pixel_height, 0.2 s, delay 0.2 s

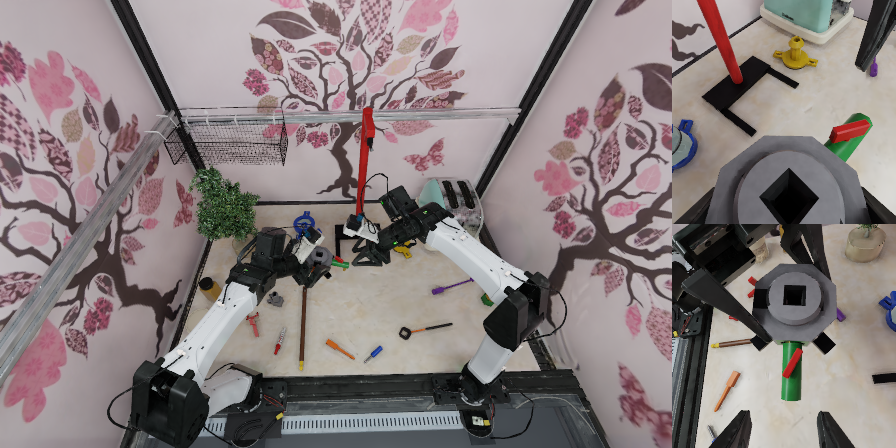R 51 632 418, -73 68 -4, 8 15 99, 42. L -61 664 426, 64 57 52, 62 2 -79, 78. Camera 894, -1 76 65, 100 1 0

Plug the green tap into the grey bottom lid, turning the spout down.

R357256259500500500501 L338266152516550484459
